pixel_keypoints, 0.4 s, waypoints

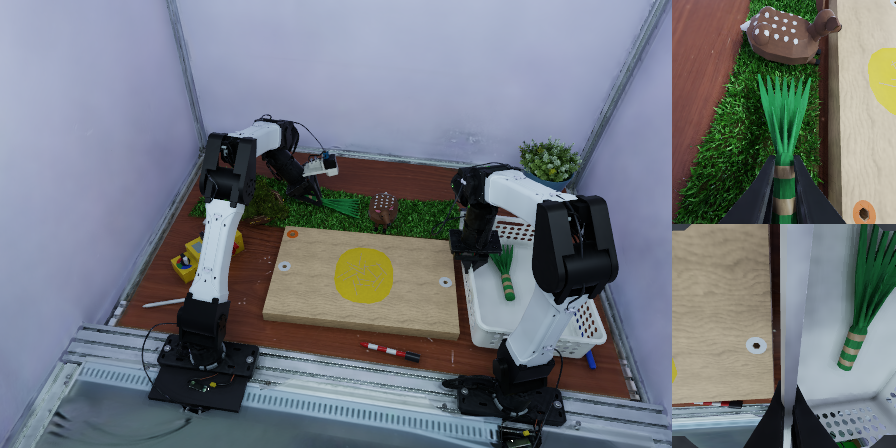R 296 98 1018, 5 73 68, 99 3 -10, 7. L -48 -66 1226, 60 63 48, -1 62 -79, 20. Camera 882, 1 -71 -71

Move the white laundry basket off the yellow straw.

R641506497629563498638564498 L453417500482467507483460494
